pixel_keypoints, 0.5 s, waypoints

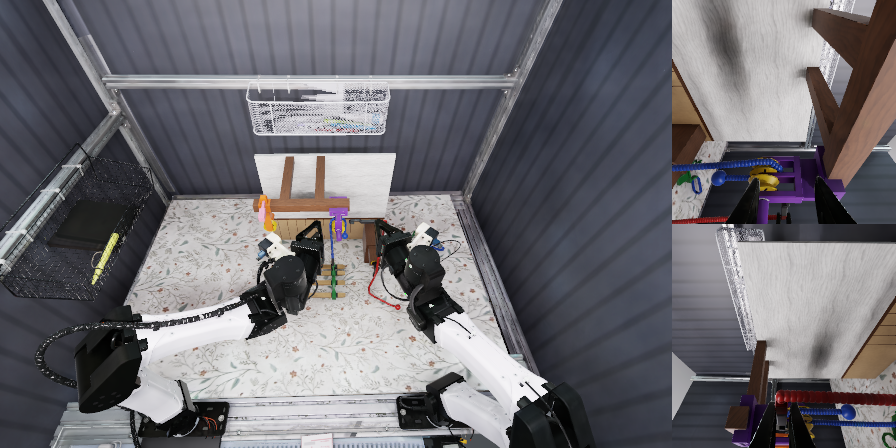R 104 2 758, -35 -72 60, 0 64 77, 8. L -44 16 745, 23 -75 62, 0 -64 -77, 35. Camera 891, 0 -64 -77

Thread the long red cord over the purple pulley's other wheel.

R558564494539499501539507493 L466574500481498496482522504
